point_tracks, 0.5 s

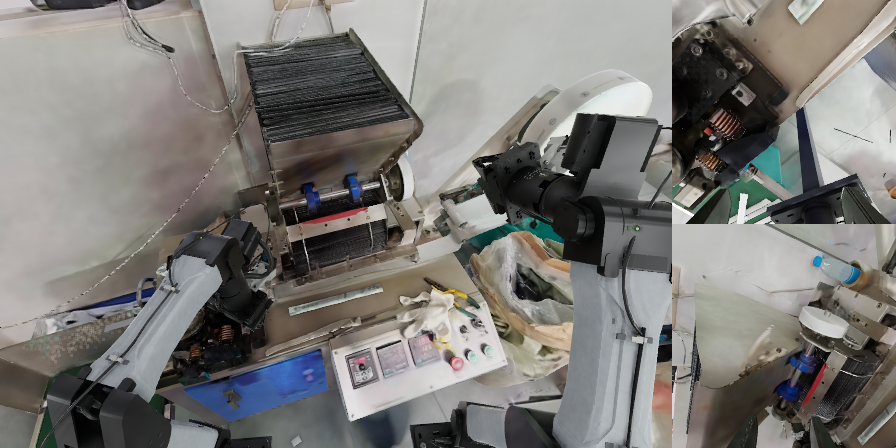R 238 -85 520, -25 -37 89, 45 77 45, 34. L -191 198 691, 1 64 77, 89 34 -30, 67. Camera 832, -3 -65 -76
0: (543.9, 192.8, 0.413)
1: (478.6, 157.2, 0.508)
2: (486.8, 185.1, 0.532)
10: (232.7, 289.4, 0.599)
11: (264.0, 324.9, 0.678)
12: (231.2, 307.5, 0.704)

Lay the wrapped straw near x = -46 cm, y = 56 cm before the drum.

0: (544.1, 192.9, 0.412)
1: (478.5, 157.0, 0.508)
2: (486.9, 185.4, 0.532)
10: (189.0, 306.6, 0.576)
11: (230.0, 338.3, 0.658)
12: (191.9, 328.5, 0.674)
